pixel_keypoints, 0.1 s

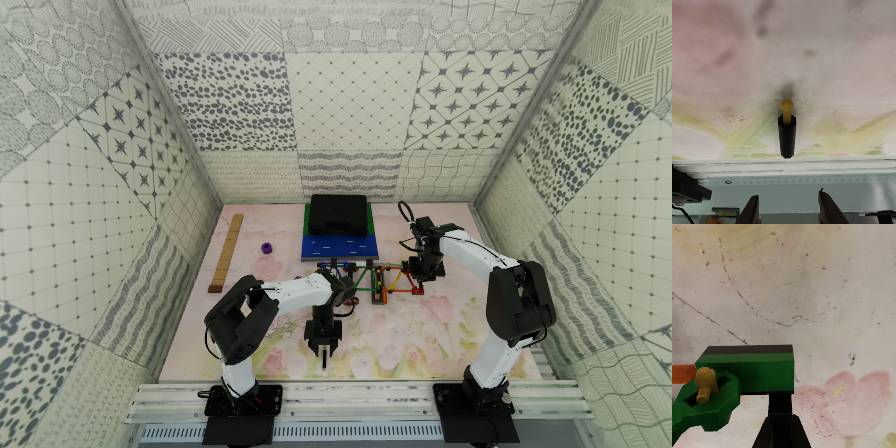R 280 183 883, 1 62 78, 100 3 -4, 10. L -34 369 763, 1 94 35, 100 0 -1, 34. Camera 877, -1 -64 -77

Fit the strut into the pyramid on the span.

R593554500580582500586582500 L487641500498692500477692500
